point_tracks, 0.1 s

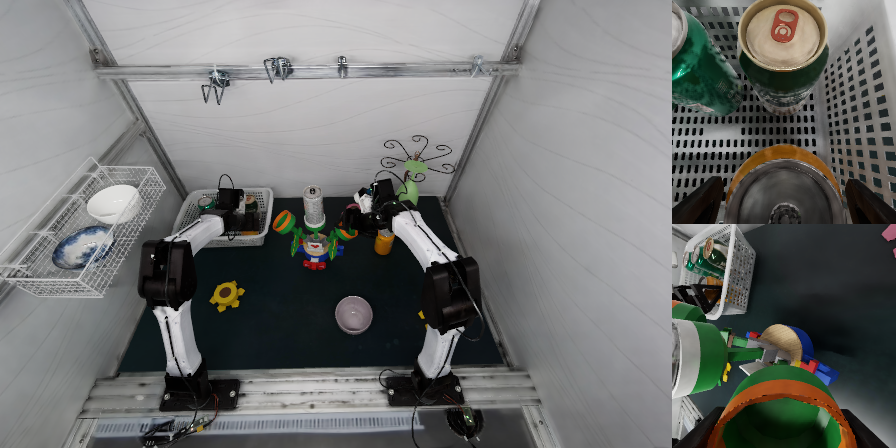R 36 13 882, -64 19 75, 77 26 59, 75. L -342 -5 1036, -2 3 100, 100 -1 2, 87. Camera 882, 0 -65 -76
0: (374.7, 220.4, 0.793)
1: (335.8, 224.1, 0.854)
2: (357.5, 231.5, 0.910)
10: (234.4, 221.4, 0.916)
11: (259.8, 222.6, 1.037)
12: (231.5, 222.9, 1.035)

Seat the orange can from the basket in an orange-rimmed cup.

0: (374.6, 220.3, 0.792)
1: (340.6, 225.7, 0.866)
2: (353.1, 229.9, 0.898)
10: (235.0, 221.6, 0.919)
11: (260.7, 222.9, 1.039)
12: (232.3, 223.2, 1.038)
